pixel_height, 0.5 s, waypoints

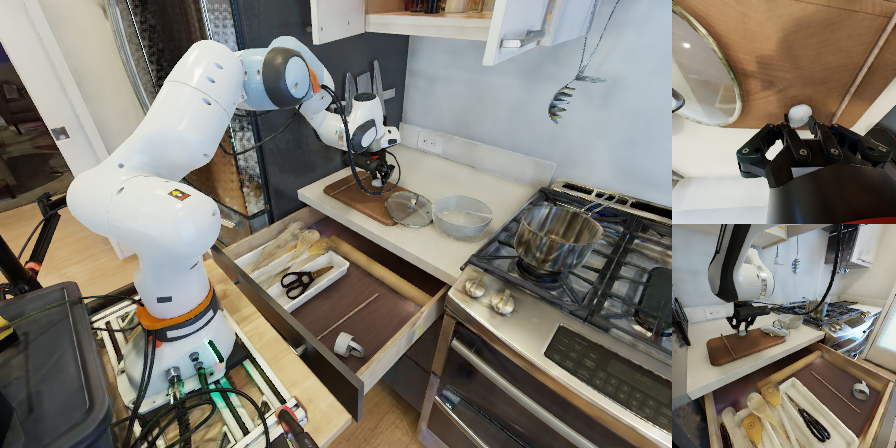R 145 583 1082, 20 95 26, -74 -3 67, 38. Camera 627, -2 58 81, 100 3 0

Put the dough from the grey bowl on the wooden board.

R380182033500501497462
